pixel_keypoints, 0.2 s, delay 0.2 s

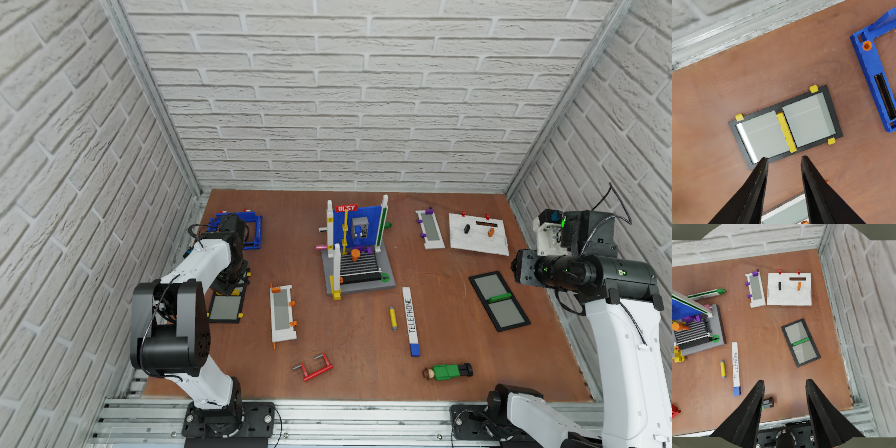R 406 92 704, 7 8 99, 99 13 -8, 42. L -300 164 906, -31 49 82, 36 -73 58, 33. Camera 897, 1 -62 -78

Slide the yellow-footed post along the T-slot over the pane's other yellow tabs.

R723570500672562500706568500 L398557512390576495386597497
